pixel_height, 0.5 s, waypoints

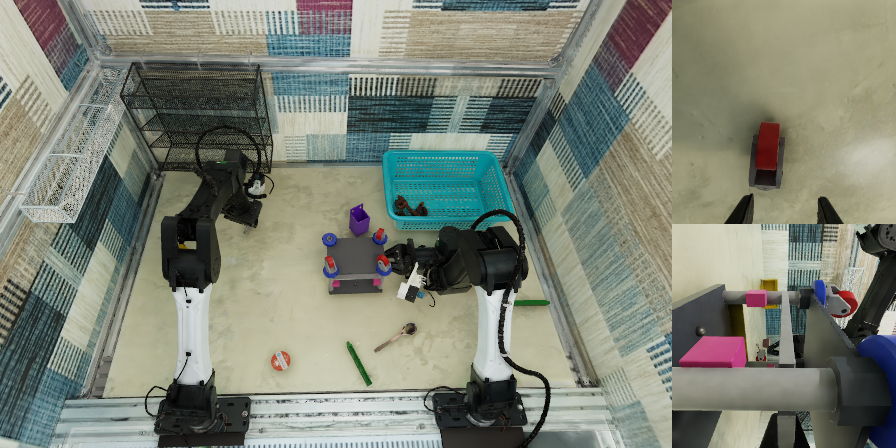R 120 900 516, -100 0 -5, 0 -100 1, 6. L -234 933 656, 8 99 13, 93 -3 -36, 36. Camera 982, 1 82 57, 100 -1 0

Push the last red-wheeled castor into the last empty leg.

R378260081500500500494 L245217059505503501500
